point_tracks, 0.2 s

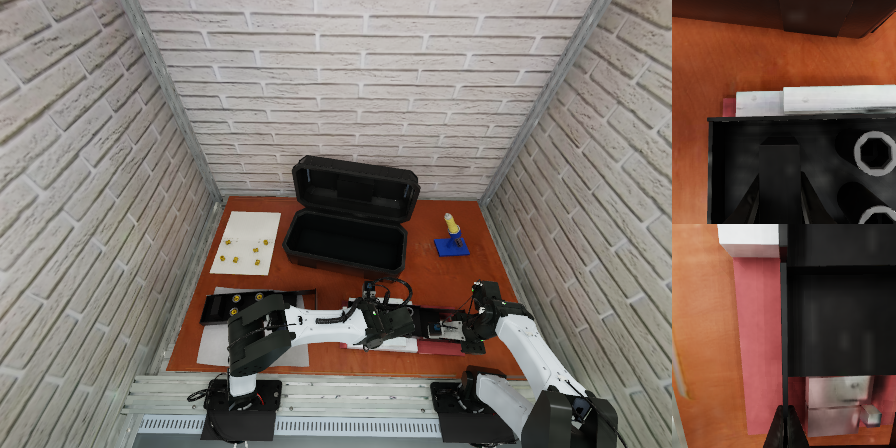R 343 340 821, -21 56 80, 6 -81 58, 3. L 86 278 832, 1 11 99, 100 6 -2, 23. Camera 895, 1 -63 -78
0: (478.2, 329.4, 0.725)
1: (453.7, 344.0, 0.814)
2: (452.3, 335.8, 0.827)
10: (368.9, 328.0, 0.713)
11: (372.0, 317.9, 0.832)
12: (357.5, 317.0, 0.833)

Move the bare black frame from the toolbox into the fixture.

0: (477.2, 327.6, 0.731)
1: (453.7, 344.1, 0.817)
2: (452.3, 337.0, 0.830)
10: (368.2, 327.3, 0.721)
11: (367.4, 318.8, 0.839)
12: (360.8, 318.4, 0.839)
